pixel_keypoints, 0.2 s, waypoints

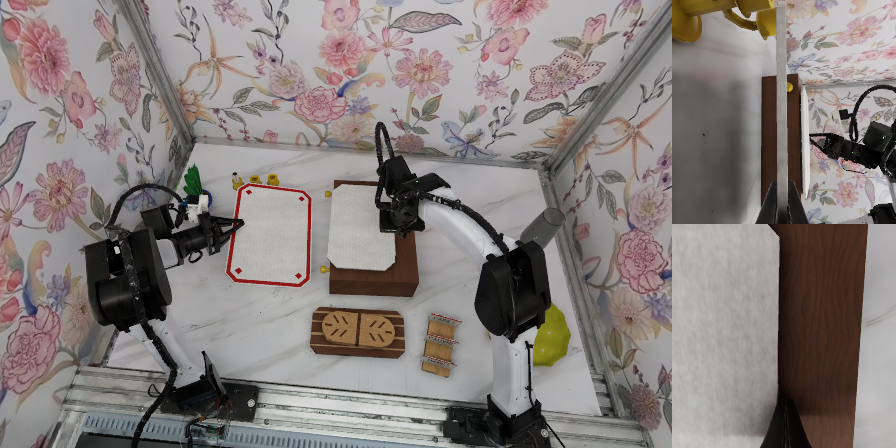R 152 4 948, 1 25 97, 100 3 -1, 0. L -243 0 939, 83 -33 45, 24 -52 -82, 5. Camera 899, 2 -54 -84

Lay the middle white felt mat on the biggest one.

R568482500556502500564503500 L357537516405511516405516510
